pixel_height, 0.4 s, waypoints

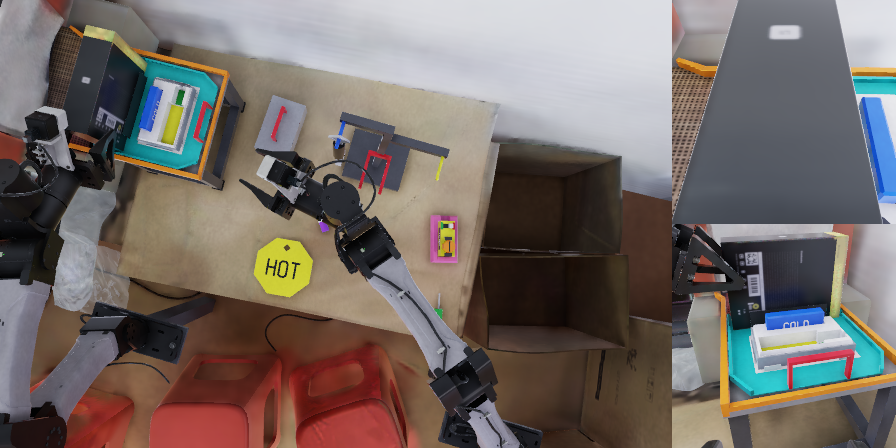R -140 759 141, -88 10 46, 46 1 89, 54. L -422 758 203, 17 46 87, 98 2 -20, 69. Camera 1010, 0 100 6, 100 0 0

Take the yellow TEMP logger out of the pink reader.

R255168250500501500499 L084146255505498501501
